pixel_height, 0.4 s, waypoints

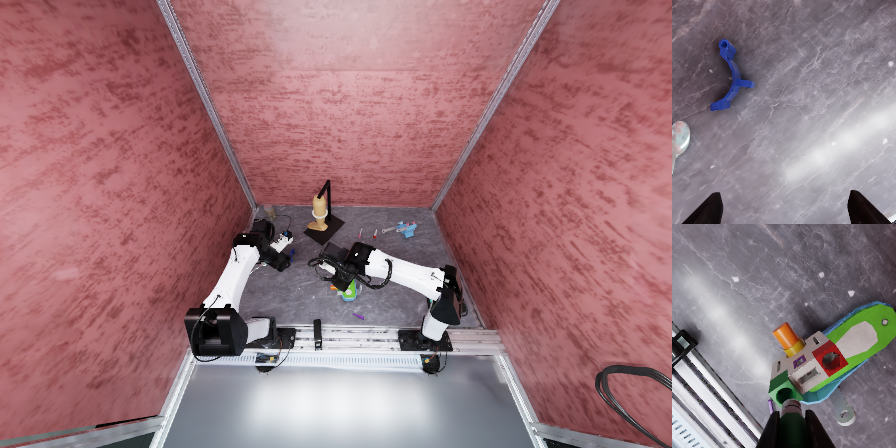R 25 707 300, -17 98 12, 55 -1 83, 15. L -221 706 388, 19 95 26, 85 -2 -53, 74. Camera 873, 1 77 64, 100 -1 0

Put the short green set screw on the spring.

R340284149499499500485 L281261167500500500501
